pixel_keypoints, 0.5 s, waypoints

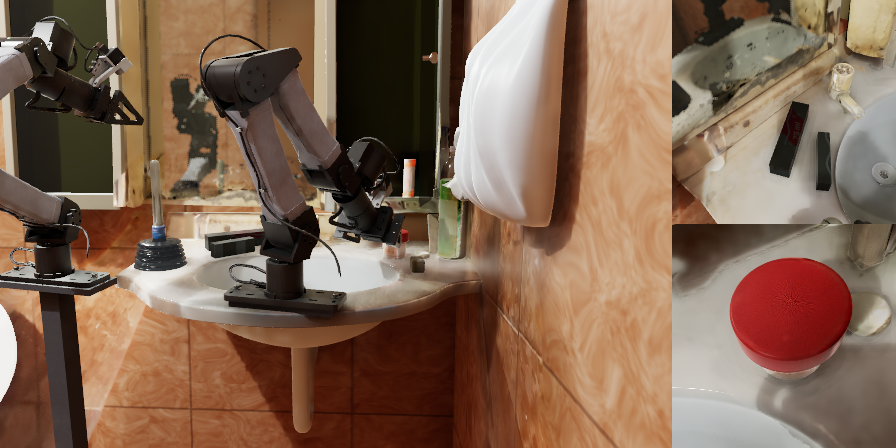R 86 32 1216, 35 49 80, 88 11 -46, 88. L -416 -212 1184, 66 30 69, 68 16 -72, 59. Camera 331, 0 -98 -20

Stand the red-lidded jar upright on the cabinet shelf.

R526465499521498503571506502 L239304500305345498287343502
